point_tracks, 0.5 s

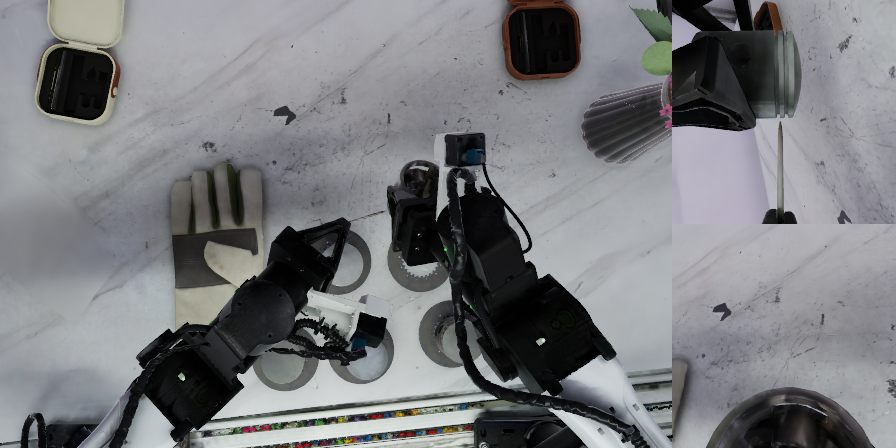R 98 -37 697, -32 -57 76, 95 -14 29, 59. L 4 7 683, 60 -62 51, -19 50 84, 2. Camera 865, 2 -5 -100
0: (468.7, 254.4, 0.606)
1: (388.3, 196.4, 0.686)
2: (449.1, 188.2, 0.709)
10: (271.3, 302.0, 0.623)
11: (337.3, 234.9, 0.693)
12: (341.0, 225.4, 0.674)

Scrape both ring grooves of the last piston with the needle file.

0: (478.6, 250.3, 0.608)
1: (394.0, 199.2, 0.681)
2: (420.3, 187.7, 0.696)
10: (255.1, 283.5, 0.628)
11: (336.4, 231.1, 0.692)
12: (340.0, 222.7, 0.675)
